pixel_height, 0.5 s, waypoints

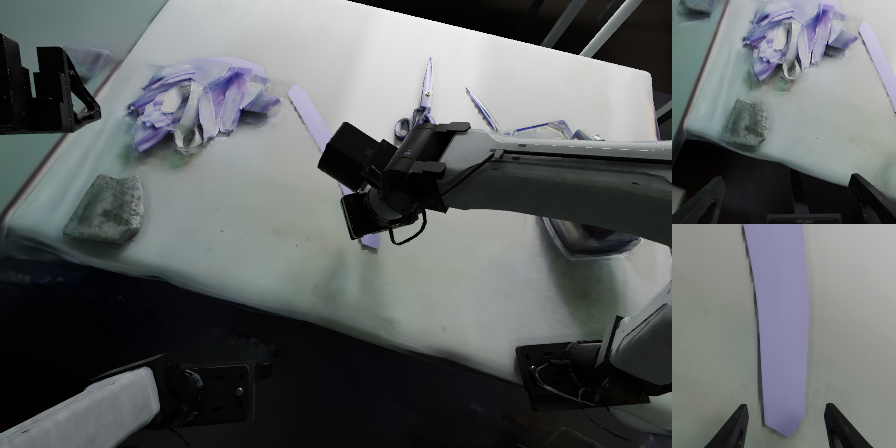R 78 528 216, -6 98 19, 96 0 28, 57. L -277 265 216, -3 89 45, 100 0 7, 95. Camera 564, 3 93 36, 100 -4 0

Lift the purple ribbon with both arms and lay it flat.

R369221029500500499501 L038111299
